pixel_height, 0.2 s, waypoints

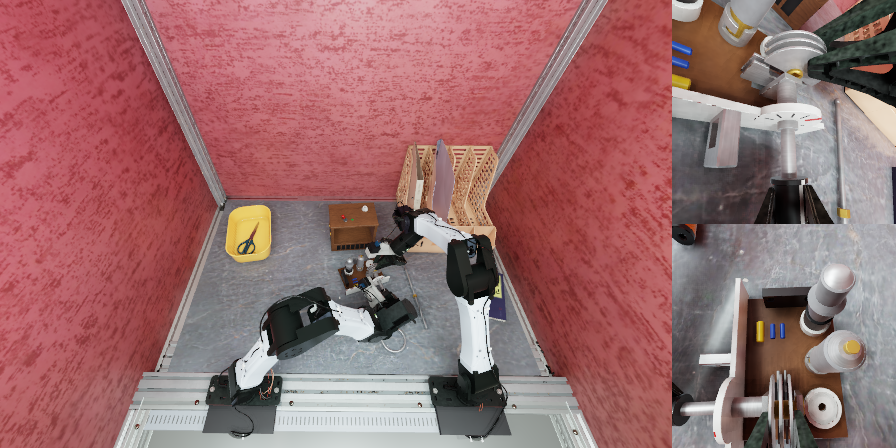R 154 829 492, -60 77 -22, -33 1 94, 15. L 175 856 395, 22 55 81, 72 -65 25, 19. Camera 891, 1 77 63, 100 -1 0

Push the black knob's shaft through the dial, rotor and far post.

R377267054500501500496 L385295035501501500488
